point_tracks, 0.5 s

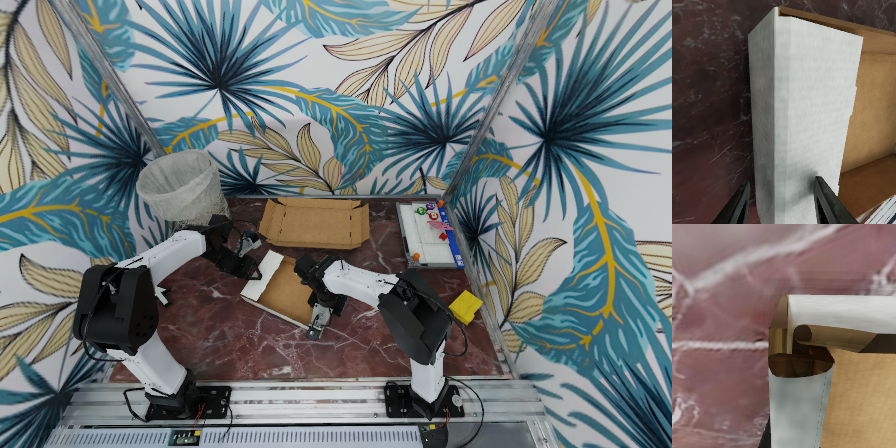R -23 270 776, 1 63 78, -92 -30 25, 8. L -269 167 801, 45 55 70, 83 3 -56, 45. Camera 798, 1 -62 -78
0: (327.3, 294.2, 0.682)
1: (332.7, 311.3, 0.772)
2: (324.6, 307.8, 0.779)
10: (225.5, 258.3, 0.717)
11: (260.2, 276.5, 0.783)
12: (247.4, 273.7, 0.819)

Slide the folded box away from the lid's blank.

0: (327.2, 294.1, 0.683)
1: (331.4, 310.7, 0.774)
2: (325.6, 308.2, 0.779)
10: (236.9, 262.1, 0.715)
11: (263.4, 278.1, 0.805)
12: (250.3, 273.1, 0.825)
